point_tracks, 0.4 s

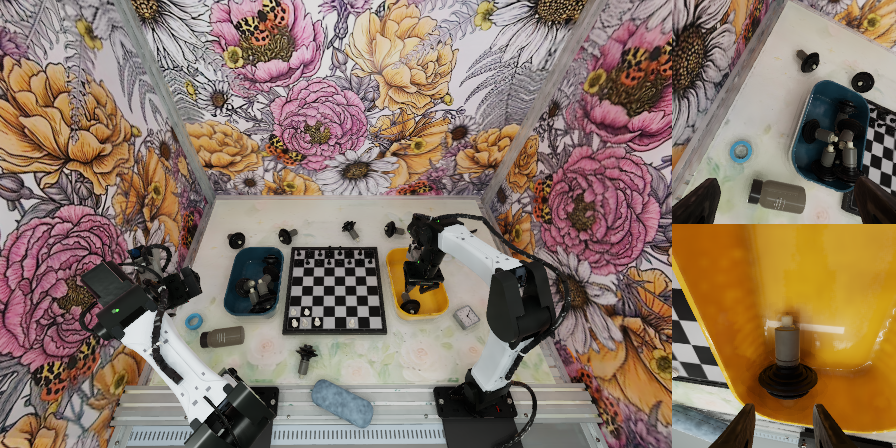R 234 196 869, -15 76 64, 99 8 13, 42. L -380 147 697, -10 -7 99, 91 -41 6, 92. Camera 887, 1 -64 -77
0: (428.2, 262.7, 0.793)
1: (404.3, 289.2, 0.865)
2: (424.1, 290.2, 0.873)
10: (150.9, 302.0, 0.578)
11: (199.6, 275.5, 0.701)
12: (155.3, 295.3, 0.694)

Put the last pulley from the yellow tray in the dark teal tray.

0: (424.7, 265.3, 0.813)
1: (401.6, 291.3, 0.884)
2: (421.3, 292.3, 0.892)
10: (150.9, 302.0, 0.578)
11: (199.6, 275.5, 0.701)
12: (155.4, 295.2, 0.694)
